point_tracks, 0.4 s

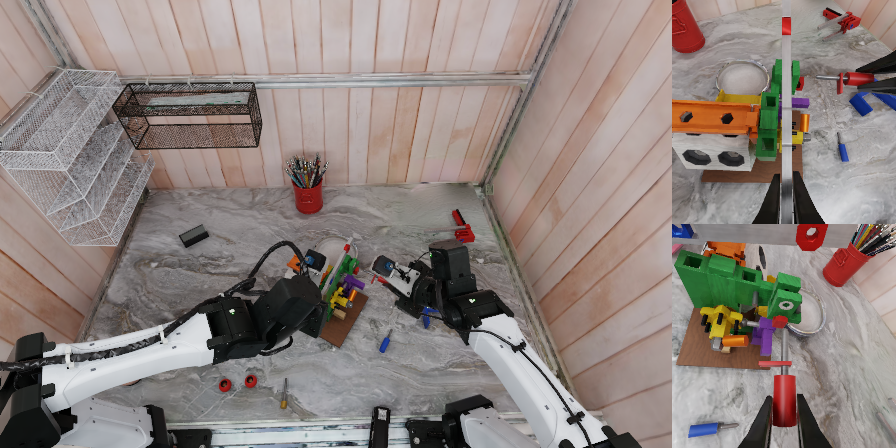R 118 127 781, -54 -3 84, 46 -84 27, 16. L -33 152 731, 44 -9 90, 86 32 -39, 8. Camera 858, -1 -63 -77
0: (432.3, 292.5, 0.680)
1: (386.7, 289.5, 0.777)
2: (393.6, 275.0, 0.786)
10: (286.9, 317.6, 0.624)
11: (325.5, 301.4, 0.726)
12: (314.0, 295.9, 0.737)

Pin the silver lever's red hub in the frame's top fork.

0: (432.2, 292.5, 0.680)
1: (388.1, 286.4, 0.779)
2: (392.1, 278.1, 0.784)
10: (290.5, 323.8, 0.637)
11: (328.0, 304.0, 0.738)
12: (319.9, 300.0, 0.746)
